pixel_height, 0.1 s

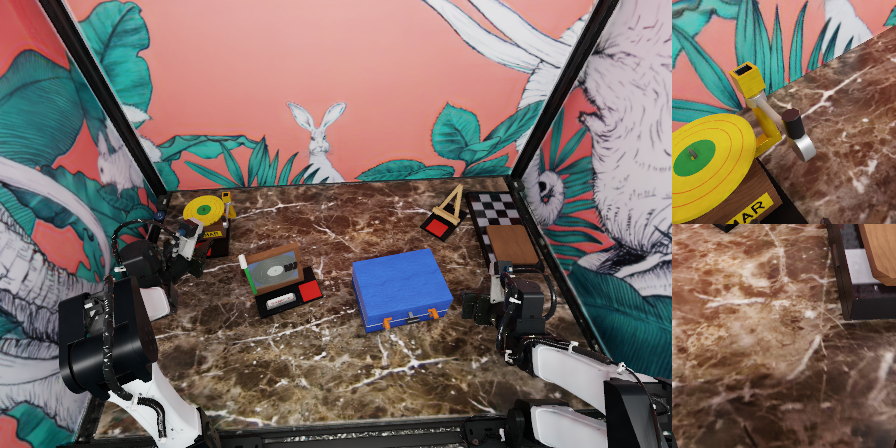R 353 776 403, 5 62 78, 100 -1 -5, 96. L -331 701 526, 36 25 90, 87 26 -42, 28. Camera 827, -1 78 63, 100 1 0

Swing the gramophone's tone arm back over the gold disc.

R485295051 L210230148488494476501
